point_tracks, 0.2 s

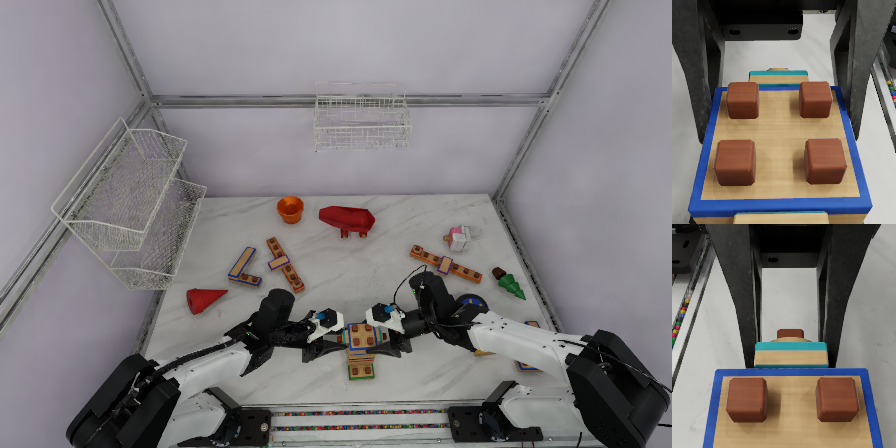R 78 267 770, -87 37 33, -8 -75 65, 63. L 13 274 770, 91 21 34, 7 75 -65, 31. Camera 878, 0 -65 -76
0: (416.8, 322.8, 0.731)
1: (371.3, 354.4, 0.743)
2: (366.3, 320.0, 0.797)
10: (292.9, 334.5, 0.729)
11: (342.3, 350.1, 0.754)
12: (340.6, 329.0, 0.787)

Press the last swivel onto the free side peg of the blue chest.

0: (416.6, 321.4, 0.730)
1: (369.5, 343.7, 0.755)
2: (366.9, 326.4, 0.781)
10: (293.9, 333.7, 0.727)
11: (343.1, 342.7, 0.760)
12: (342.5, 334.4, 0.773)
